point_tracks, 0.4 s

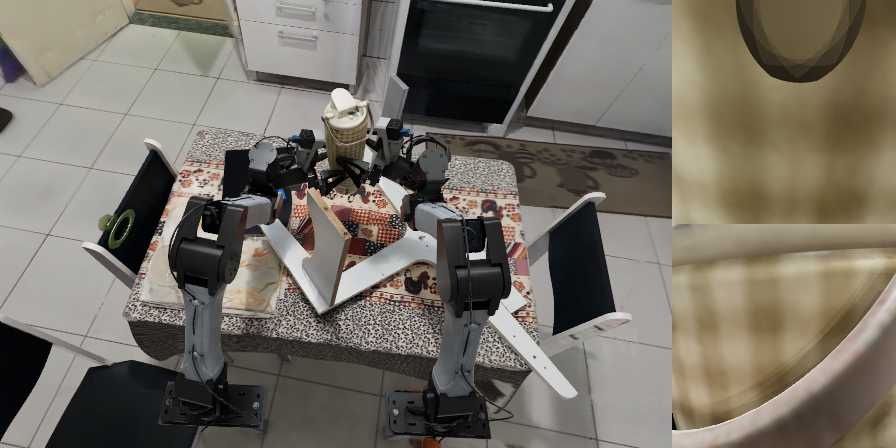R 30 -169 845, -89 -45 6, 41 -75 51, 92. L 14 -144 896, 96 -25 11, 27 82 -51, 76. Camera 891, 2 -51 -86
0: (400.0, 170.1, 0.837)
1: (339.3, 163.2, 0.816)
2: (359.9, 129.4, 0.873)
10: (291.2, 173.7, 0.883)
11: (348.2, 177.0, 0.871)
12: (336.5, 146.1, 0.920)

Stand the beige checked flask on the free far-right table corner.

0: (400.3, 169.9, 0.839)
1: (339.8, 161.6, 0.820)
2: (361.6, 127.9, 0.875)
10: (291.2, 173.7, 0.883)
11: (345.7, 170.3, 0.881)
12: (338.8, 152.3, 0.910)
